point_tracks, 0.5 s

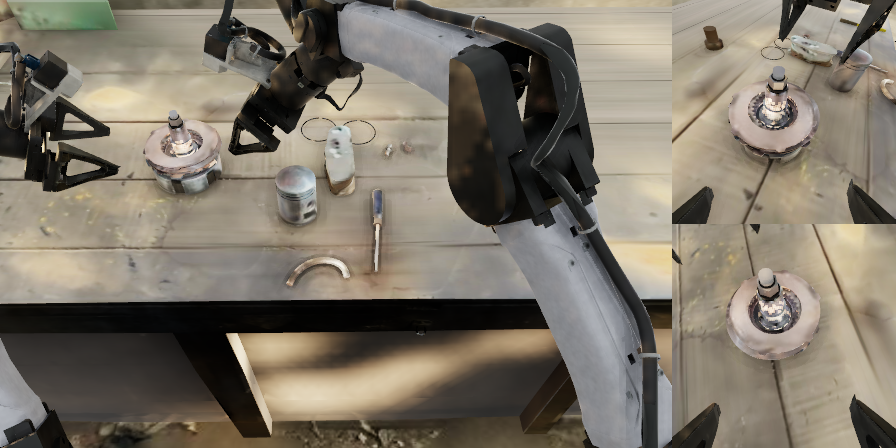R -121 -137 715, -67 36 65, 22 -74 64, 92. L -316 -102 701, 83 8 55, 38 64 -67, 92. Camera 568, 0 -63 -78
0: (302.4, 77.3, 0.637)
1: (234.3, 151.1, 0.679)
2: (261.0, 101.3, 0.751)
10: (-2.3, 132.7, 0.635)
11: (106.7, 172.3, 0.664)
12: (100.0, 127.3, 0.739)

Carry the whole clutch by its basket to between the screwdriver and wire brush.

0: (292.1, 80.5, 0.644)
1: (224.6, 155.2, 0.680)
2: (244.7, 102.8, 0.751)
10: (5.0, 130.0, 0.644)
11: (112.1, 169.2, 0.672)
12: (106.8, 117.4, 0.739)
